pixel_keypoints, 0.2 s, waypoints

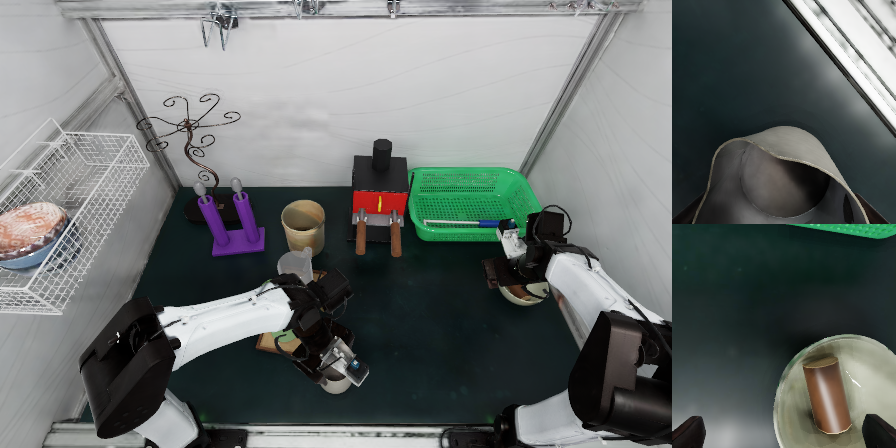R 418 120 803, 12 25 96, 98 -16 -9, 93. L -4 300 692, 34 78 53, -65 60 -47, 73. Camera 792, -1 -65 -76

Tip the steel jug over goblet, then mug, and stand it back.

R691565500644579501694568500 L478662516492727529507699500
